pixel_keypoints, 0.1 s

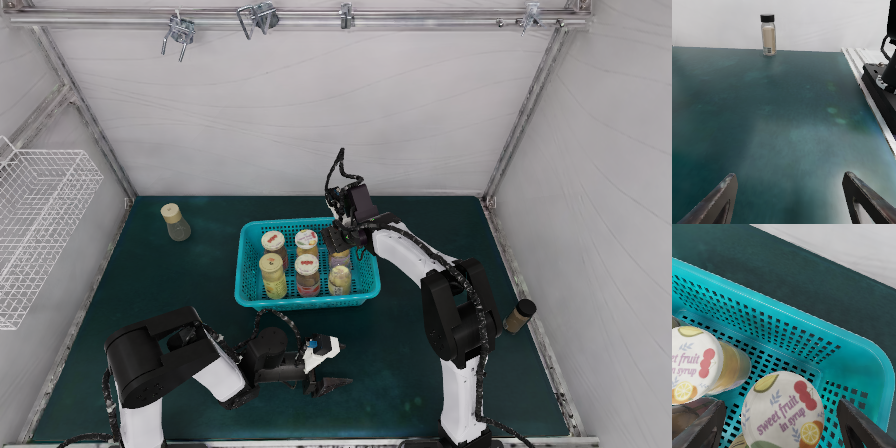R 9 26 970, -32 6 95, 88 -36 32, 78. L 16 304 822, 95 7 31, 16 75 -65, 72. Camera 895, 1 -65 -76

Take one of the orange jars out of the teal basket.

R521516505485528503521505505 L453712500511742497504676502
